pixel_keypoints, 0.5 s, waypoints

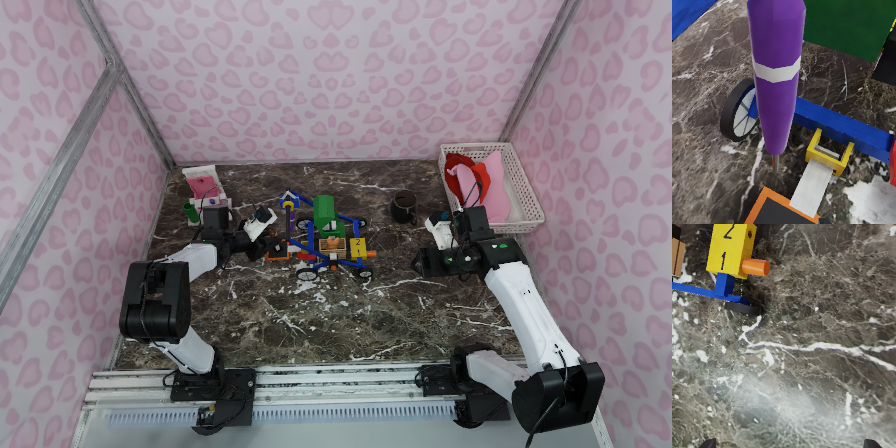R 220 98 898, -38 18 90, 92 -4 40, 67. L -175 35 1037, 71 -11 70, 55 70 -45, 35. Camera 986, 0 -55 -83

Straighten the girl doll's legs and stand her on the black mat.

R623552500576562502602557498 L401528501444532498433505505
